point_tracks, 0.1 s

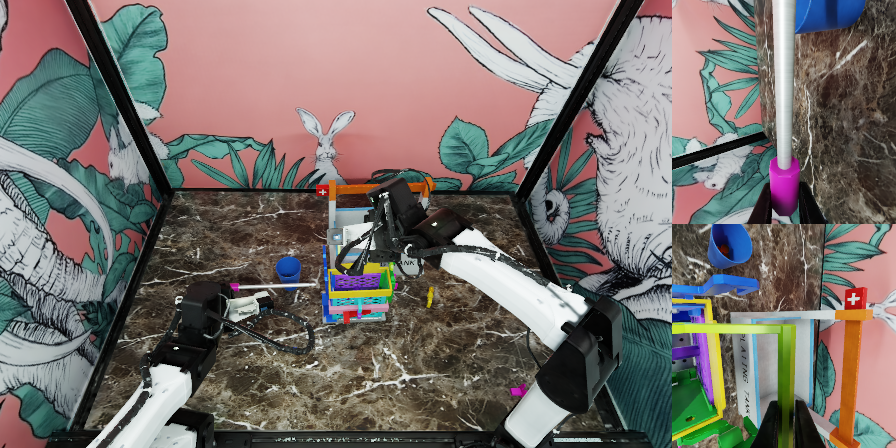R 67 24 808, -32 1 95, -1 -100 1, 10. L -246 145 842, -5 -34 94, 1 94 35, 16. Camera 887, 1 -64 -76
0: (393.8, 236.2, 0.694)
1: (367.6, 242.3, 0.808)
2: (367.4, 228.1, 0.808)
10: (211.2, 321.0, 0.730)
11: (225.9, 296.6, 0.848)
12: (224.1, 282.1, 0.836)

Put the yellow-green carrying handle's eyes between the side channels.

0: (387.8, 240.3, 0.701)
1: (363.3, 242.6, 0.816)
2: (363.1, 233.3, 0.815)
10: (211.2, 320.9, 0.730)
11: (225.6, 293.7, 0.846)
12: (224.4, 284.9, 0.838)
